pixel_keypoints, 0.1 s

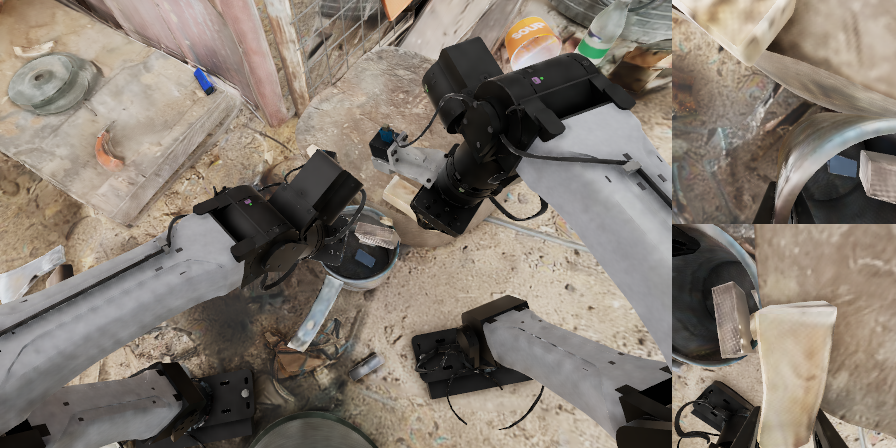R 134 -16 505, -9 32 94, 59 -75 31, 36. L -20 13 576, 20 0 98, 96 22 -19, 11. Camera 643, -5 -39 -92

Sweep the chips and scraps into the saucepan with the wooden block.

R628435483580500497598465486 L466516500494514502482510498
